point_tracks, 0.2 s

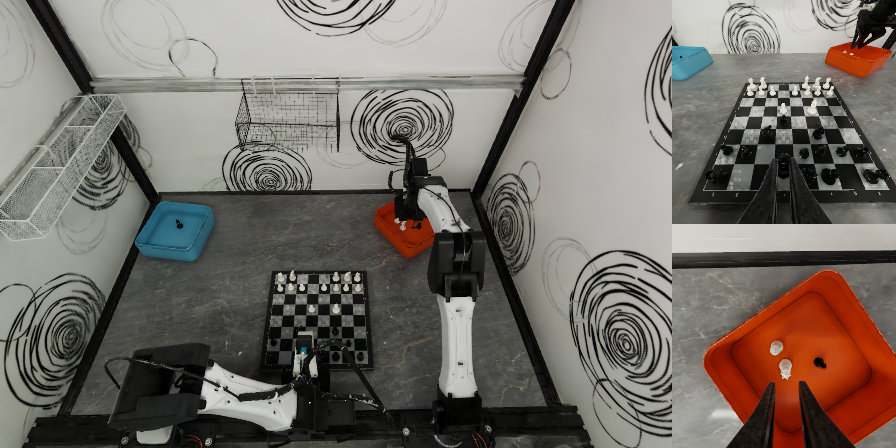R 221 -28 1085, -1 25 97, 100 -1 1, 23. L -64 296 809, -1 -46 89, 100 -1 1, 12. Camera 896, 0 -64 -77
0: (415.3, 203.3, 0.969)
1: (399.7, 215.2, 1.085)
2: (413.4, 215.1, 1.085)
10: (305.3, 397.5, 0.702)
11: (315.6, 351.0, 0.809)
12: (301.7, 351.1, 0.808)

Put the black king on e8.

0: (414.3, 205.1, 0.980)
1: (399.0, 216.9, 1.096)
2: (412.6, 216.8, 1.096)
10: (306.2, 398.7, 0.709)
11: (315.2, 352.4, 0.816)
12: (303.3, 352.6, 0.816)
